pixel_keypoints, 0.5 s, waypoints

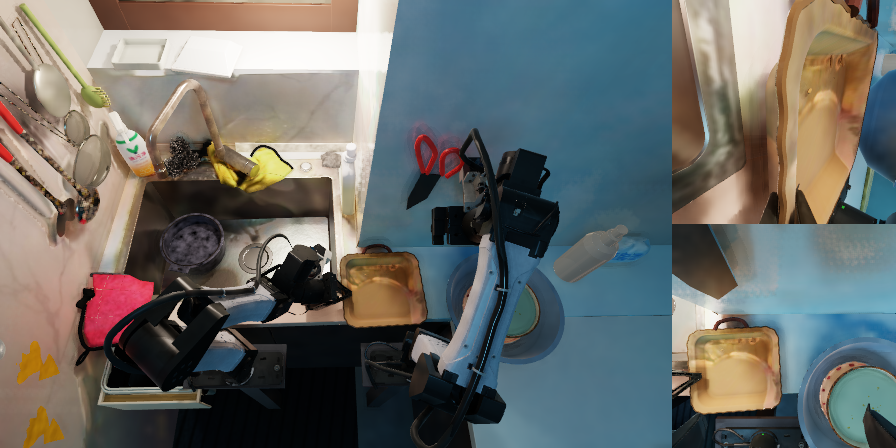R 231 7 715, -2 5 100, 100 -1 3, 92. L 24 170 926, 77 18 62, 63 -40 -67, 8. Camera 1134, 3 -51 -86

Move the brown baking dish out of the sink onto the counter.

R649502500 L469600508513604502508608497
